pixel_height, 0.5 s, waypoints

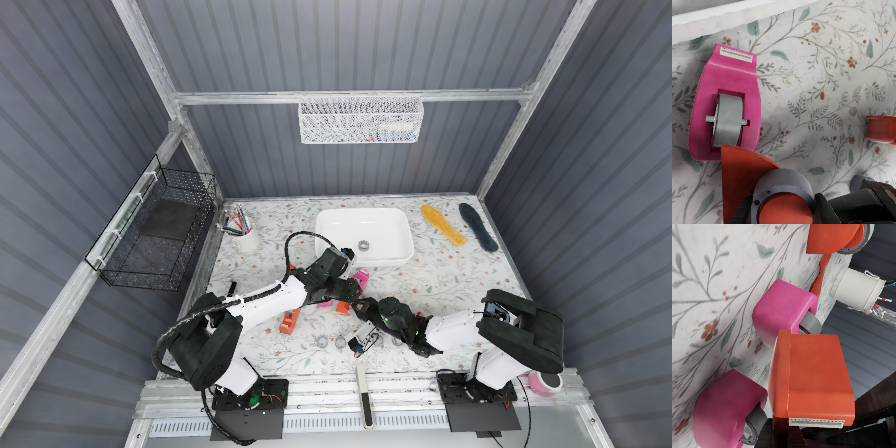R 45 809 346, -67 44 60, -52 -85 5, 9. L 44 780 374, 58 77 26, 78 -44 -45, 34. Camera 886, -1 77 63, 100 1 0

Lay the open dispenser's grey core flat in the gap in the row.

R355303077500500500491 L352290118500501500466
